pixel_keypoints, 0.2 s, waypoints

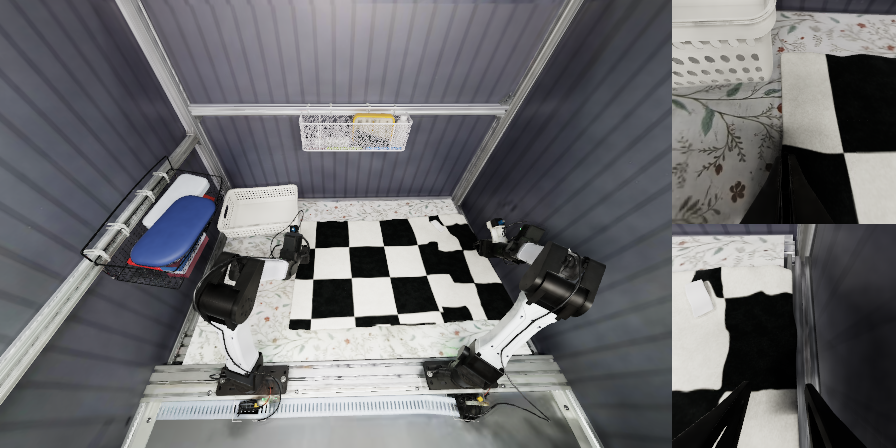R 609 89 897, -2 -7 100, 100 -1 2, 56. L -156 110 909, 0 -12 99, 100 -3 0, 9. Camera 795, 0 -63 -77

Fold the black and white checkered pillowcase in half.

R669540500638532500652532500 L456552494464541495460541495
